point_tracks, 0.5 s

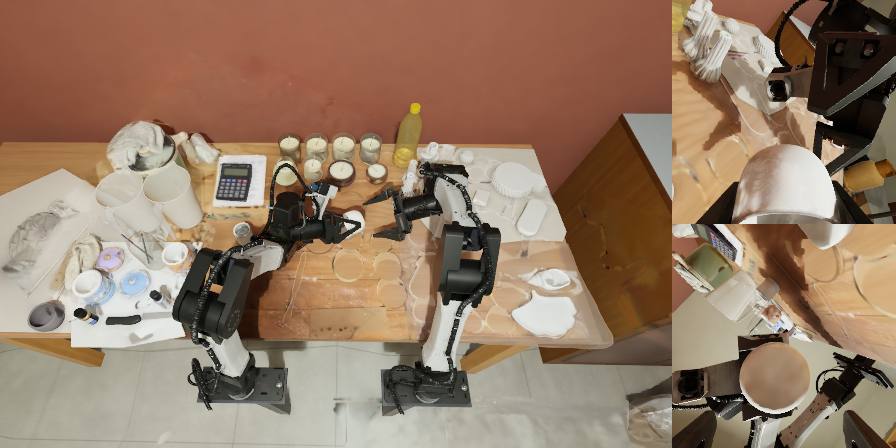R 92 -13 907, -91 24 35, 32 93 20, 82. L 40 -3 922, 94 -13 32, 34 21 -91, 56. Camera 948, -1 -52 -86
0: (419.3, 207.0, 0.865)
1: (366.4, 200.1, 0.897)
2: (378.5, 237.5, 0.917)
10: (306.8, 229.0, 0.884)
11: (357.6, 226.0, 0.888)
12: (346.2, 219.8, 0.957)

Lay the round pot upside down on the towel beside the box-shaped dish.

0: (406.1, 208.6, 0.873)
1: (354.3, 201.4, 0.907)
2: (366.5, 238.6, 0.927)
10: (306.8, 229.0, 0.884)
11: (356.4, 225.4, 0.894)
12: (347.2, 220.4, 0.951)
